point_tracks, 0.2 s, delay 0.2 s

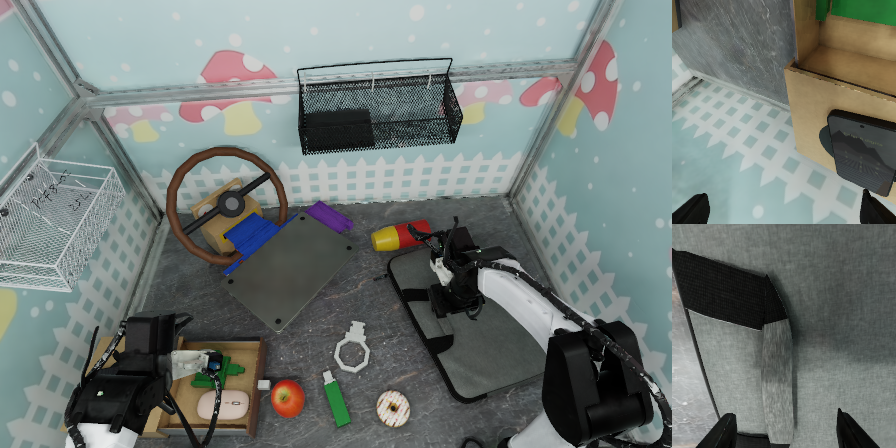R 258 195 836, 0 51 86, 98 -19 12, 54. L -351 247 696, -42 7 90, -12 98 -13, 85. Camera 861, -3 -64 -77
0: (462.3, 289.1, 0.733)
1: (431.6, 310.7, 0.832)
2: (461.2, 304.0, 0.840)
10: (153.0, 369.6, 0.587)
11: (150.3, 379.0, 0.689)
12: (160.5, 323.4, 0.703)

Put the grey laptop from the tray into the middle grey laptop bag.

10: (191.0, 372.8, 0.586)
11: (191.8, 345.5, 0.708)
12: (198.5, 301.6, 0.671)
